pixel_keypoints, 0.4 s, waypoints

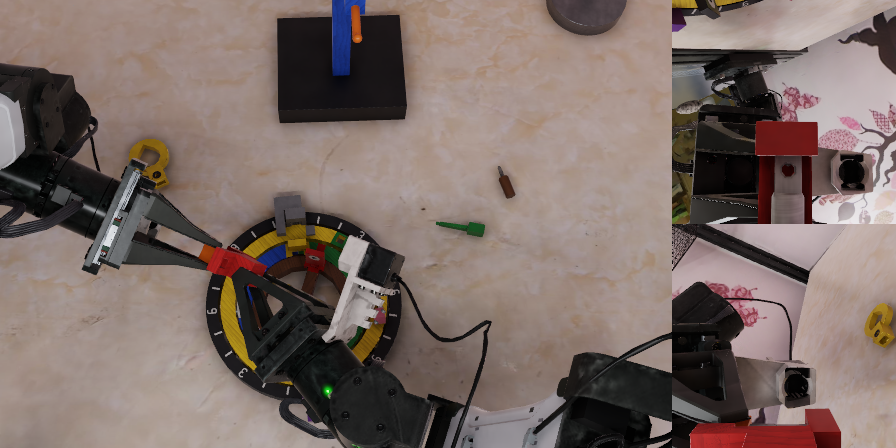R -74 55 731, -63 -69 36, 36 15 92, 25. L -121 24 722, 89 40 22, 41 -91 0, 14. Camera 845, 0 -39 -92

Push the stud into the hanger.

R502741500412587507429592494 L242452505372525505362555505
